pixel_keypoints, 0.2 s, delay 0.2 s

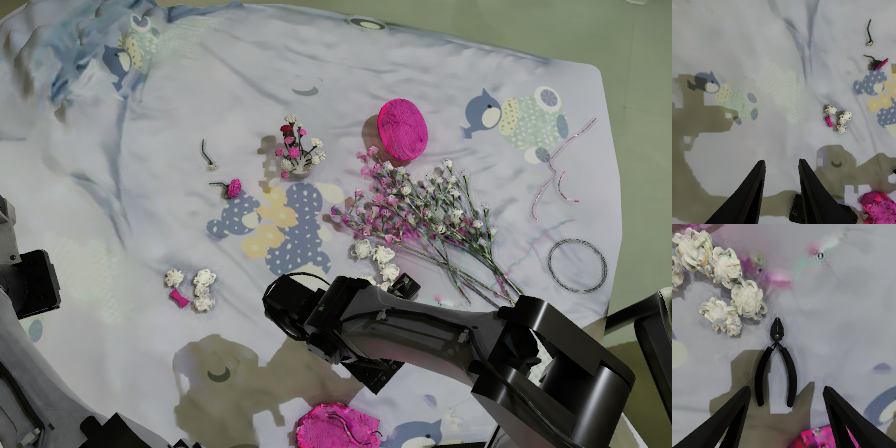R 43 180 859, 20 26 95, 72 61 -32, 78. L -371 81 720, -11 10 99, 95 -29 14, 36. Camera 886, 0 -43 -90

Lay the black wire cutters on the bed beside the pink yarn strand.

R512670528501646523547709529 L157600500227587500177610500
